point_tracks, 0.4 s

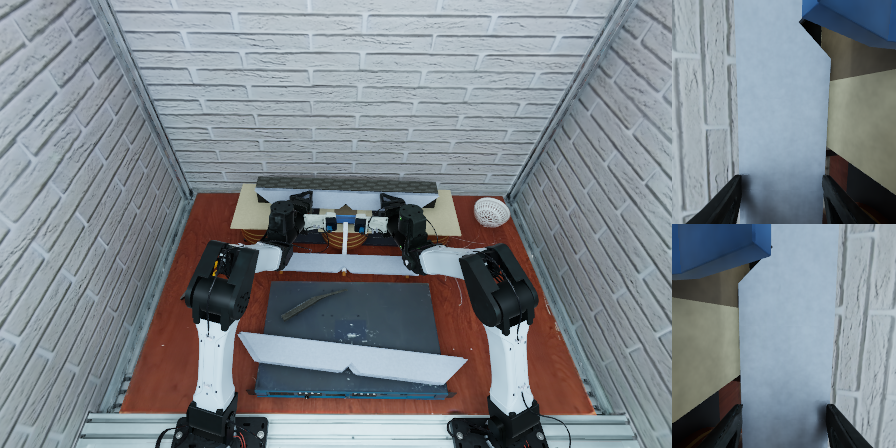R 139 -56 1018, -29 -59 75, 1 -79 -62, 59. L -79 -64 1022, 34 -58 74, -1 78 62, 59. Camera 890, 1 -63 -78
0: (400.1, 229.5, 0.928)
1: (381.6, 215.7, 1.043)
2: (383.9, 193.9, 0.994)
10: (291.8, 226.1, 0.934)
11: (309.8, 213.0, 1.047)
12: (308.9, 191.3, 0.998)

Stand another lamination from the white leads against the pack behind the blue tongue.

0: (400.3, 229.2, 0.927)
1: (381.2, 219.2, 1.051)
2: (384.6, 189.4, 0.984)
10: (291.8, 226.0, 0.933)
11: (309.8, 216.7, 1.056)
12: (308.8, 187.0, 0.988)
